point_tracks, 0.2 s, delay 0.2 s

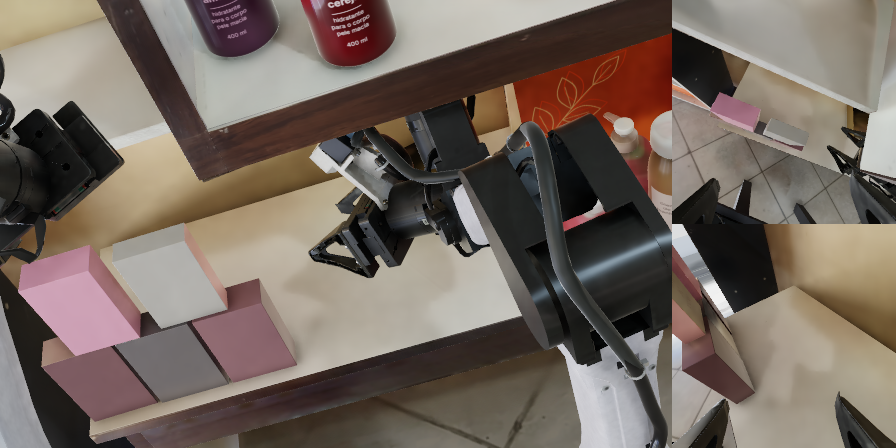R -1 6 989, -76 19 62, 38 -64 67, 75. L -228 -23 749, 5 5 100, 76 -65 0, 91. Camera 850, -27 -63 -73
0: (426.7, 206.7, 0.915)
1: (317.3, 258.7, 0.958)
2: (351.2, 201.8, 1.021)
10: (-6.6, 182.7, 0.630)
11: (106.5, 151.7, 0.749)
12: (3.5, 240.9, 0.750)

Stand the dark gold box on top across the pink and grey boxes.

0: (486.1, 183.5, 0.914)
1: (400.5, 210.6, 1.018)
2: (480.9, 159.1, 1.041)
10: (-6.6, 182.9, 0.630)
11: (107.0, 151.8, 0.749)
12: (3.1, 241.5, 0.749)
